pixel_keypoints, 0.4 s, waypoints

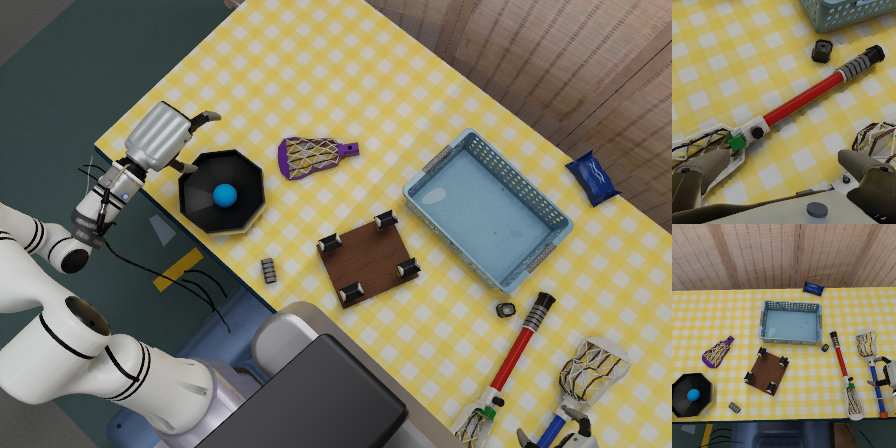R 362 345 903, -21 -34 91, 93 -37 8, 81, tips -9 53 130, -9 151 137, -15 89 80, -33 88 75, -52 93 72. L -248 -154 983, 50 -2 86, 48 -83 -29, 97, tips -7 45 129, -8 159 137, 5 90 80, 22 91 75, 41 97 72. Camera 1110, 0 -23 -97

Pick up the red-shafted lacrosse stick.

R750844531681783521720772536t499508500i500492500
